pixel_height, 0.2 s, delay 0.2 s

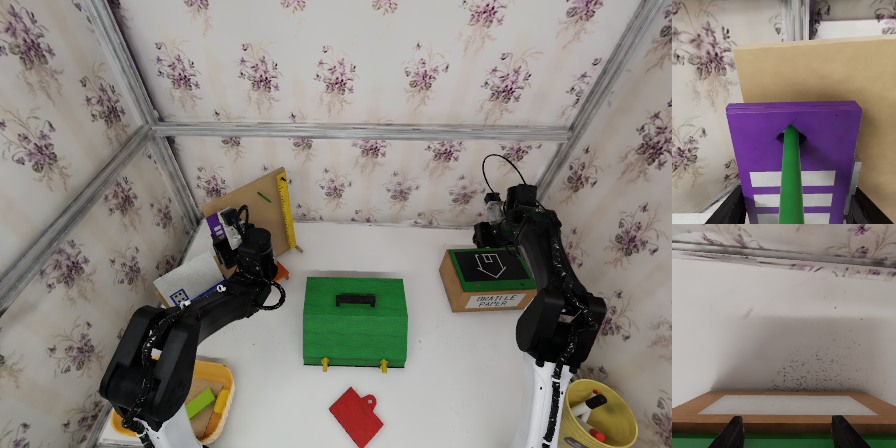R 428 709 622, -2 85 53, 100 0 5, 49. L -286 605 558, -68 6 73, 74 3 68, 59. Camera 851, 0 72 70, 100 1 0

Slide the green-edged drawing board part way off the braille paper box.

R482244118500500500501 L228235248509502503459
